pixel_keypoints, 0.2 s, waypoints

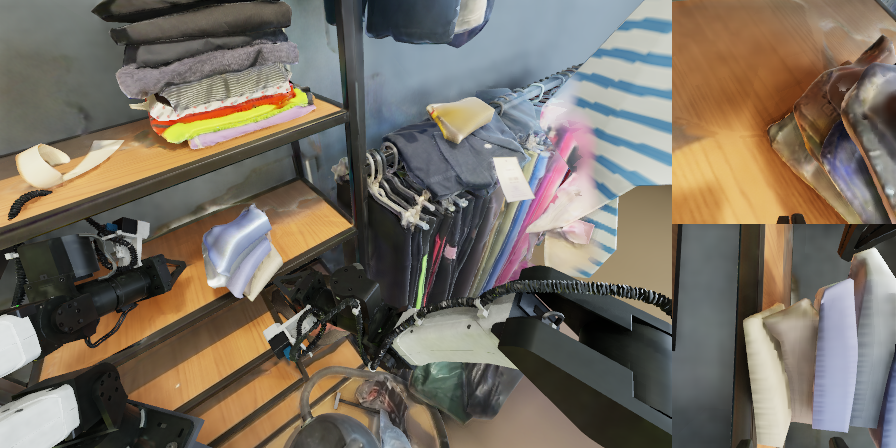R -108 129 538, -86 -18 49, -19 -76 -62, 35. L -322 87 544, 25 -17 95, 91 -30 -29, 2. Camera 477, -11 -74 -67

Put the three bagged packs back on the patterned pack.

R510622454458601454451573438 L285598500347562502341564498
